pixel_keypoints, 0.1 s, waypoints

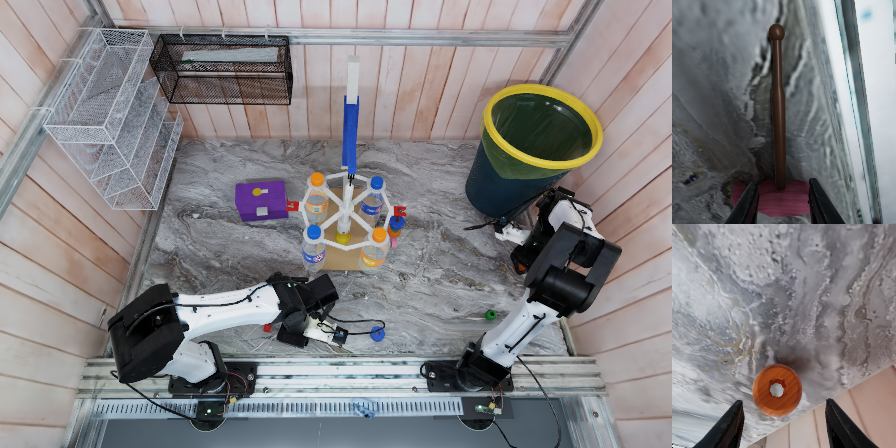R 513 109 990, 10 61 79, 78 -54 32, 53. L -80 267 902, 8 53 84, -31 82 -49, 31. Camera 947, 1 -50 -86

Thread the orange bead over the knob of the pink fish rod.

R700529516675579513695554514 L458640518464676519470650514
